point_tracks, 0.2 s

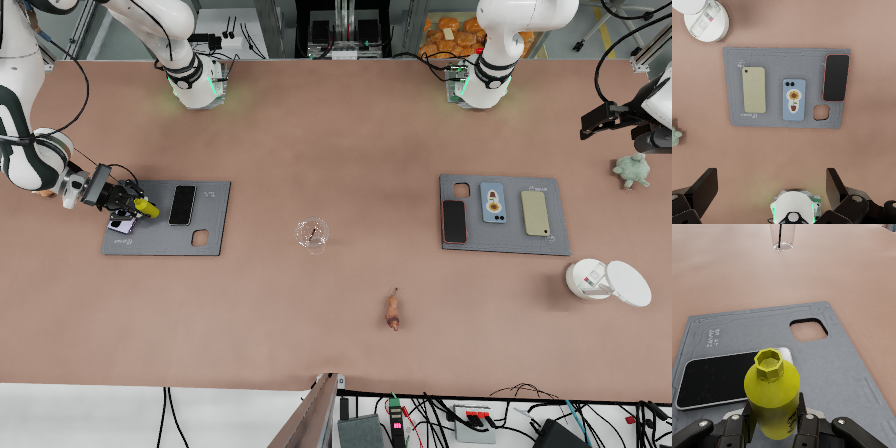R -597 -44 1071, 77 35 53, -19 92 -34, 36. L 517 -169 642, 7 17 98, -100 -2 7, 89. Camera 1048, -3 -34 -94
0: (106.5, 195.1, 1.008)
1: (152.4, 202.2, 1.081)
2: (145.7, 218.1, 1.062)
10: (661.7, 102.7, 0.524)
11: (576.2, 135.5, 0.646)
12: (636.6, 135.5, 0.638)

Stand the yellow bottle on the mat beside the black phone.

0: (129.1, 192.7, 0.994)
1: (172.8, 199.9, 1.068)
2: (171.8, 205.7, 1.061)
